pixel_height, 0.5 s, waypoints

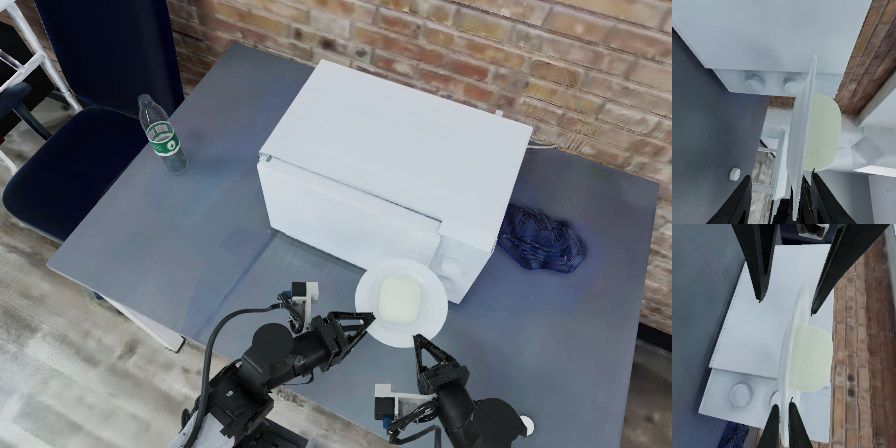R 137 765 209, -35 20 91, -7 -98 19, 5. L 47 774 243, 86 19 47, 16 -98 9, 41. Camera 971, 0 87 49, 100 0 0

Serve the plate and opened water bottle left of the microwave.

R420344203500500500495 L364323205500500500459
